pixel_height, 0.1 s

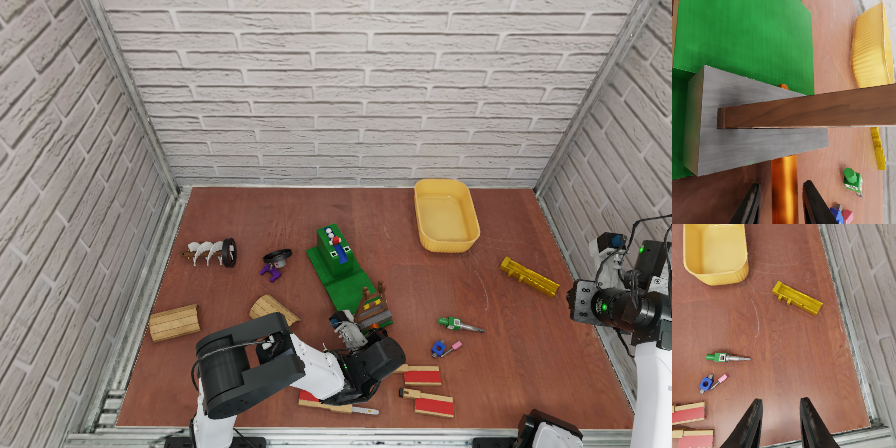R 439 619 339, 11 80 59, 99 -1 -16, 30. L 102 871 373, 32 59 74, 64 -71 29, 28. Camera 901, 0 77 63, 100 0 0

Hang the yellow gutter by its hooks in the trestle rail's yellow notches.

R583283279489485493497 L374342051500499501499
